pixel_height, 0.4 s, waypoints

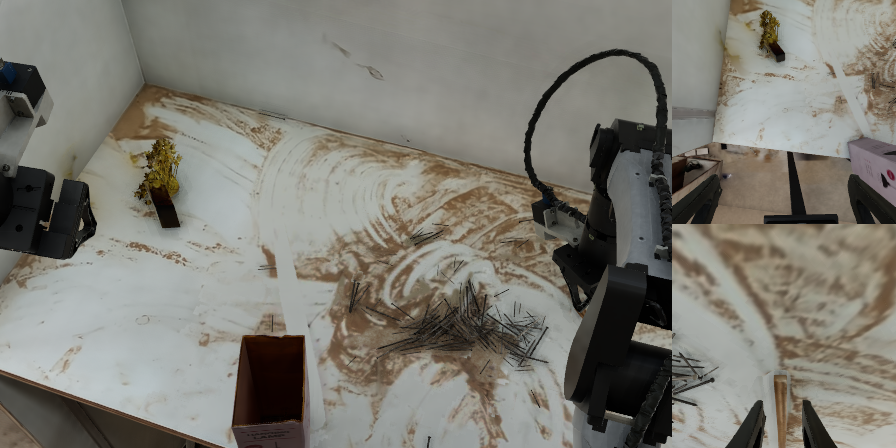R 321 790 452, 6 99 -15, 88 2 47, 28. L -266 511 374, 10 89 46, 98 0 -20, 93. Camera 823, 0 81 58, 100 0 0

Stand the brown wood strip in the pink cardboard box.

R581303017500500500501 L036218311
